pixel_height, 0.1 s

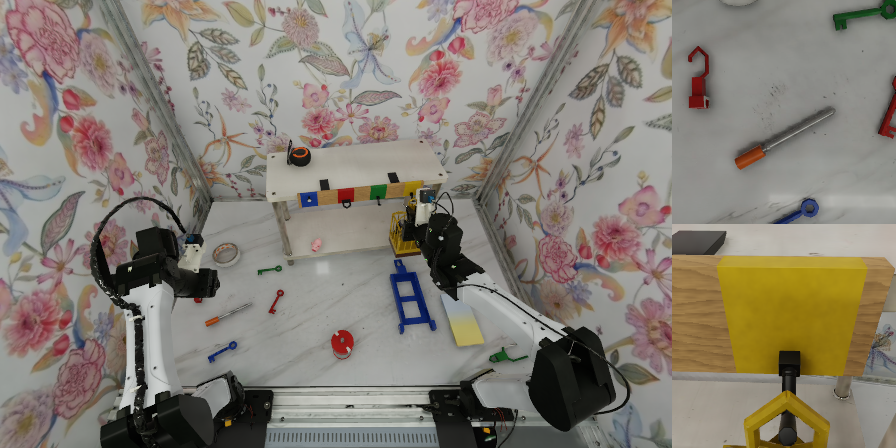R 205 591 539, -13 18 97, 99 0 14, 15. L -343 656 344, 0 91 41, 100 0 0, 66. Camera 878, -1 77 64, 100 1 0

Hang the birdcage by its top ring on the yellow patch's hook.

R411209281502500501485 L203285222500500500501
